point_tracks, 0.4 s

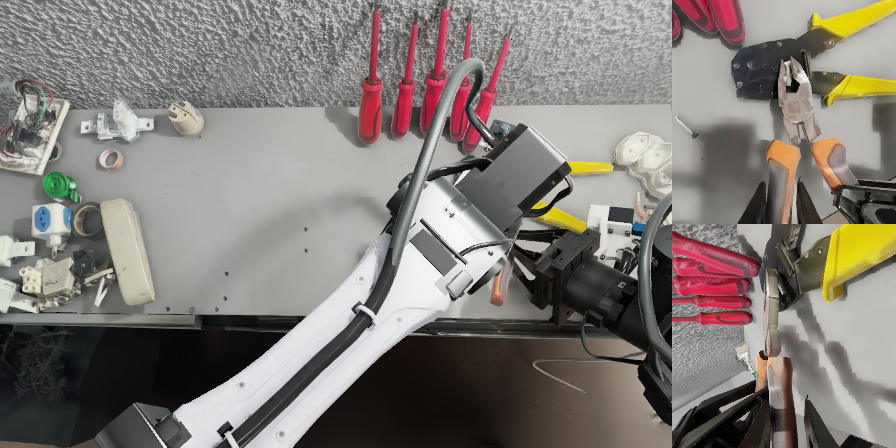R 202 24 557, -58 -41 70, 28 71 65, 23. L 158 4 566, 33 -2 94, 88 37 -30, 20. Camera 629, -5 -23 -97
0: (608.3, 297.9, 0.473)
1: (507.1, 232.0, 0.543)
2: (508.6, 256.8, 0.571)
10: (458.8, 230.2, 0.453)
11: (483.9, 233.3, 0.560)
12: (452.2, 220.8, 0.572)

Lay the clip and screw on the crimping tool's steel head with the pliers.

0: (613.2, 291.0, 0.471)
1: (507.6, 234.5, 0.544)
2: (508.1, 245.9, 0.557)
10: (455.5, 226.1, 0.450)
11: (476.8, 225.4, 0.558)
12: (460.8, 218.6, 0.565)
